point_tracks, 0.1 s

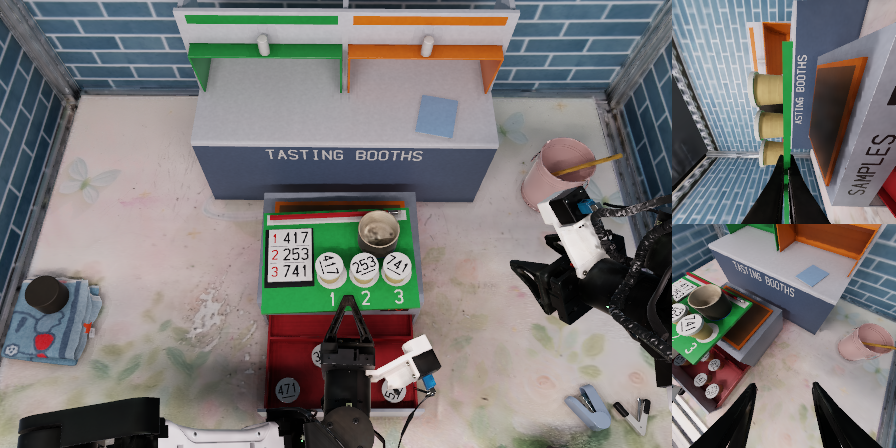R 253 39 657, -43 -27 86, 82 -51 25, 57. L 17 109 691, 3 -89 45, 1 45 89, 5. Camera 867, -1 -45 -89
0: (622.0, 291.7, 0.554)
1: (513.6, 271.2, 0.647)
2: (558.3, 239.2, 0.667)
10: (347.1, 400.1, 0.637)
11: (348.9, 308.7, 0.702)
12: (349.1, 302.8, 0.680)

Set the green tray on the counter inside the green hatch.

0: (621.9, 291.5, 0.554)
1: (513.4, 271.1, 0.647)
2: (558.4, 239.0, 0.667)
10: (347.1, 401.3, 0.638)
11: (348.9, 309.3, 0.701)
12: (349.2, 304.7, 0.683)
